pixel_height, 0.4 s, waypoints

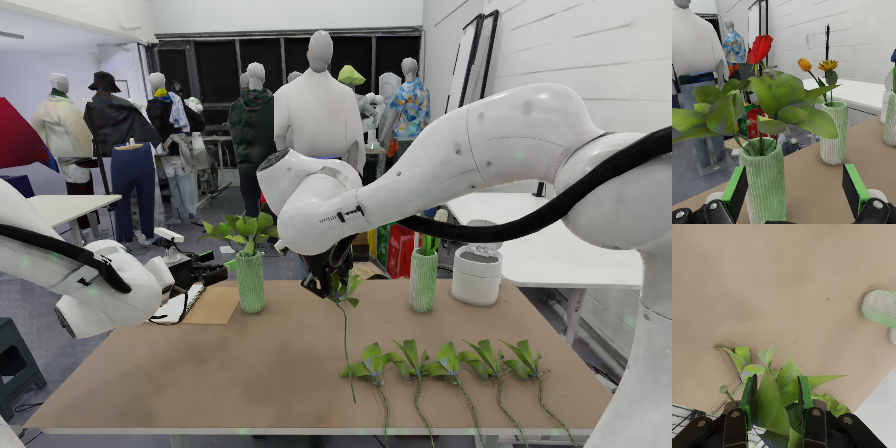R 3 415 731, 33 91 26, 64 -42 64, 39. L -283 384 844, 60 1 80, 80 0 -60, 82. Camera 606, 0 33 94, 100 1 0

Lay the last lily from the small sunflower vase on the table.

R342315146492511494461 L217253237505500497501
